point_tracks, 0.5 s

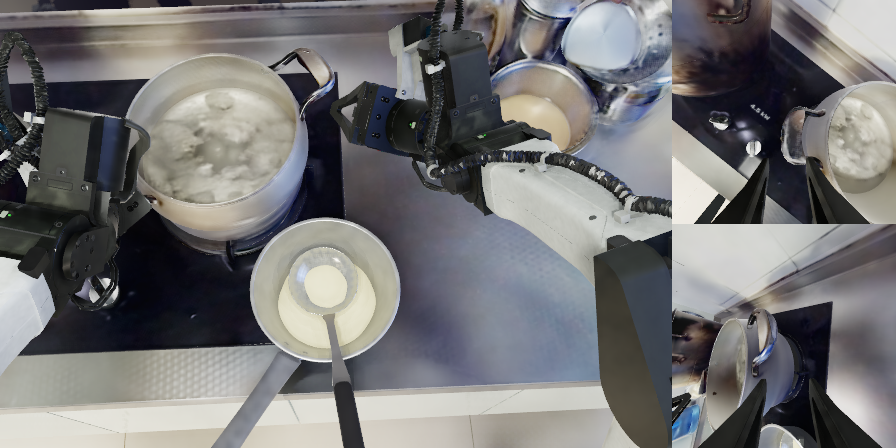R 21 -131 777, -61 -27 74, 75 10 65, 44. L -258 -21 694, -29 -17 94, 75 -65 11, 38. Camera 820, 0 -38 -92
0: (426.2, 129.2, 0.687)
1: (333.6, 107.6, 0.756)
2: (373.1, 118.7, 0.798)
10: (84.9, 223.5, 0.582)
11: (114.5, 186.3, 0.698)
12: (71.2, 221.8, 0.691)

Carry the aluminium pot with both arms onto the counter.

0: (426.2, 97.3, 0.684)
1: (328.6, 70.6, 0.740)
2: (365.8, 80.8, 0.786)
10: (85.0, 223.5, 0.582)
11: (114.7, 186.0, 0.698)
12: (70.9, 221.9, 0.691)
